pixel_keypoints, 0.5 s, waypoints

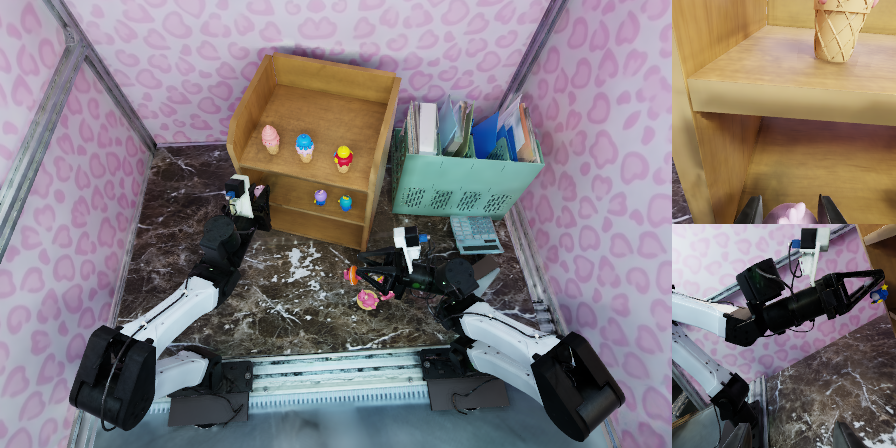R 58 86 776, -98 -22 -3, 11 -58 81, 43. L -178 -79 860, 25 -82 51, 96 17 -21, 30. Camera 972, -1 -47 -88

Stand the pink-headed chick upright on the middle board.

R582579500526578496528545503 L416493550437434548431432540
